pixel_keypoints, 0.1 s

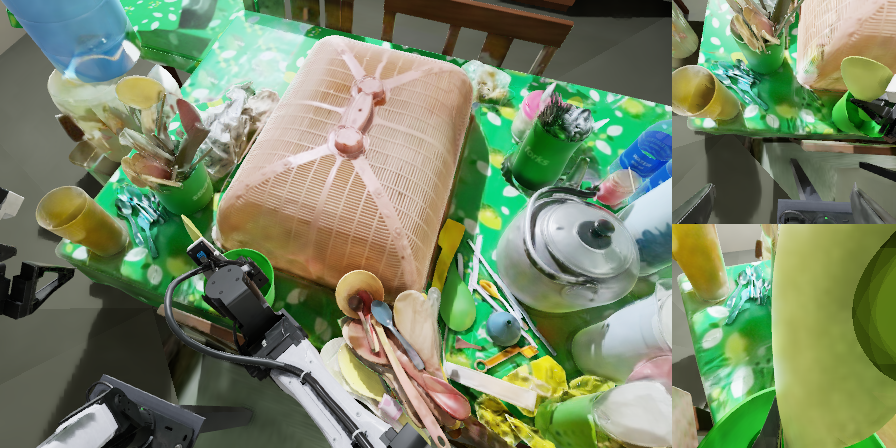R -216 76 679, -54 -43 72, 75 -64 19, 7. L -406 53 483, 20 -9 98, 94 30 -16, 92. Camera 768, 0 -46 -89

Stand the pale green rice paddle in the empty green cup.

R409615500374575496399545505 L111592500237580499168538501
